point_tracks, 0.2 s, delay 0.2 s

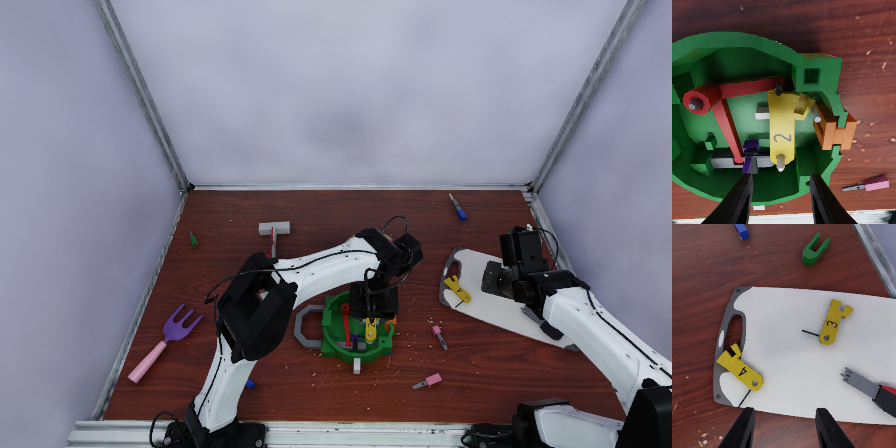R 370 125 841, 19 8 98, 95 24 -20, 40. L 82 212 846, 3 67 74, 100 3 -7, 43. Camera 862, -2 -66 -75
0: (515.6, 283.8, 0.724)
1: (486.8, 276.0, 0.847)
2: (514.5, 283.1, 0.835)
10: (374.4, 288.7, 0.757)
11: (386.1, 318.1, 0.844)
12: (358.1, 316.9, 0.848)

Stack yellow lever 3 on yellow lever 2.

0: (532.5, 273.9, 0.749)
1: (507.1, 274.3, 0.871)
2: (533.3, 285.0, 0.852)
10: (373.9, 289.6, 0.759)
11: (385.6, 319.0, 0.846)
12: (357.6, 317.8, 0.850)
